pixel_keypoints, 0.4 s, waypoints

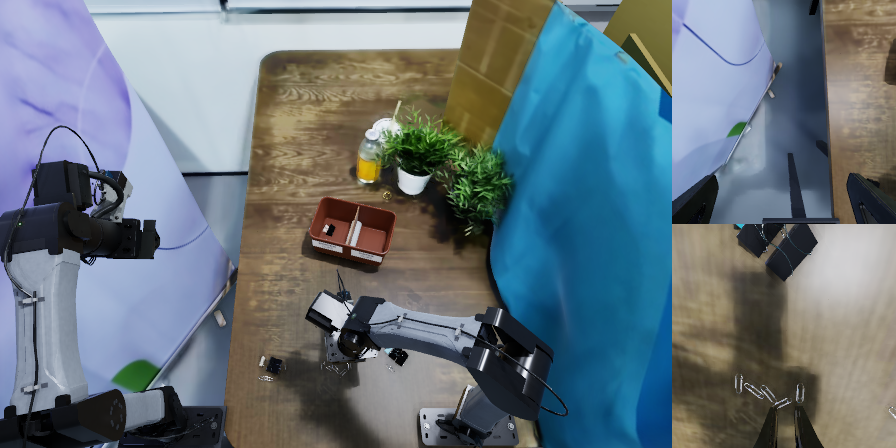R 20 287 905, -12 50 86, 98 -6 17, 14. L -380 32 753, -1 10 99, 100 1 1, 92. Camera 965, 1 -55 -84

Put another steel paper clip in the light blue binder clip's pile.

R514682536508708530518705526 L259518500329526500266525500
